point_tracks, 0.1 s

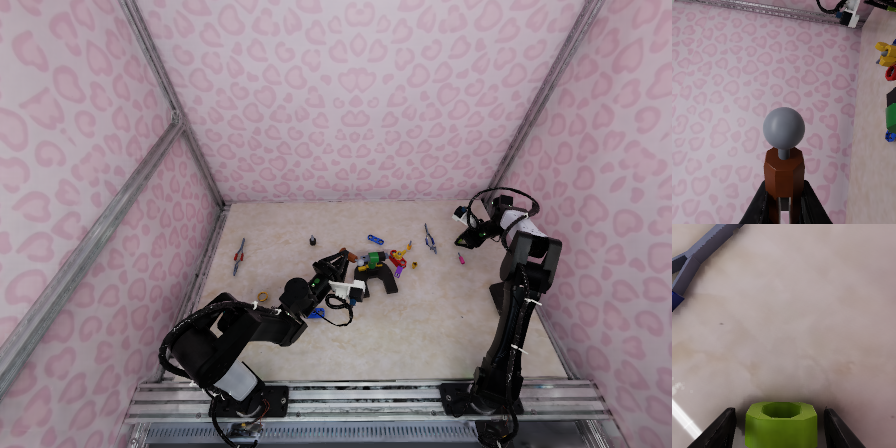R 482 56 1075, -34 30 89, 72 -52 45, 56. L 26 92 788, 63 -67 39, 22 64 74, 20. Camera 872, -1 -66 -75
0: (487.4, 229.9, 0.968)
1: (456.4, 244.2, 1.057)
2: (466.8, 233.4, 1.092)
10: (317.2, 289.0, 0.741)
11: (346.5, 260.4, 0.803)
12: (343.8, 252.5, 0.773)

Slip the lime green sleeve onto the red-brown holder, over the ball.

0: (487.8, 229.6, 0.966)
1: (457.1, 243.6, 1.057)
2: (466.9, 233.4, 1.089)
10: (317.2, 289.0, 0.741)
11: (345.8, 258.5, 0.795)
12: (344.5, 254.6, 0.780)
